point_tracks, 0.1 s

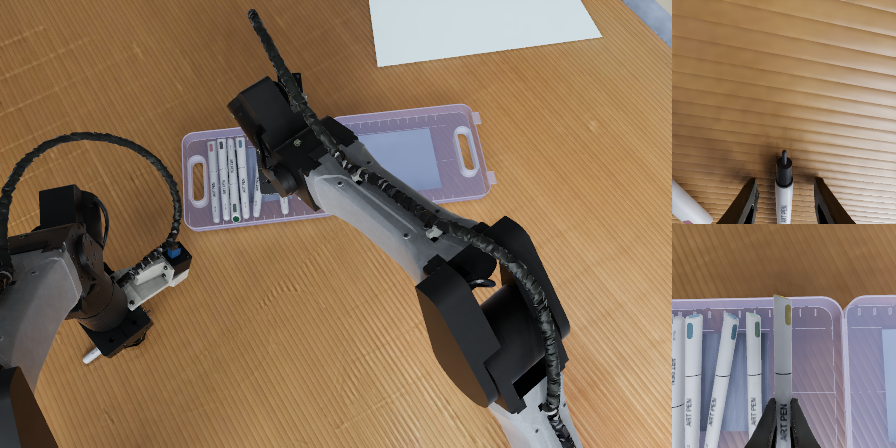R -53 -82 856, -7 -11 99, 99 -10 6, 11. L -269 132 796, 0 41 91, 67 68 -30, 41. Camera 798, 0 -39 -92
0: (298.4, 166.4, 0.737)
1: (286.6, 166.1, 0.856)
2: (309.0, 164.0, 0.857)
10: (94.2, 299.1, 0.687)
11: (140.8, 344.3, 0.787)
12: (113.6, 309.5, 0.806)

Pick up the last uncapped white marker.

0: (298.5, 168.3, 0.741)
1: (291.1, 168.1, 0.860)
2: (305.5, 166.6, 0.861)
10: (94.6, 299.1, 0.687)
11: (141.2, 344.6, 0.788)
12: (113.8, 309.0, 0.806)
